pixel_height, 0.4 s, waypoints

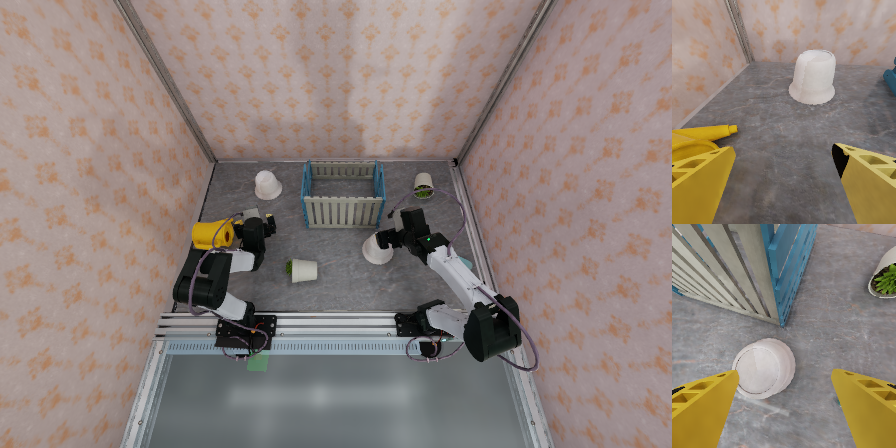R 200 854 450, -21 79 58, 95 2 32, 93. L -320 905 535, -28 41 87, 96 5 29, 93. Camera 985, 0 87 50, 100 1 0

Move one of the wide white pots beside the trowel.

R386242120483484491500
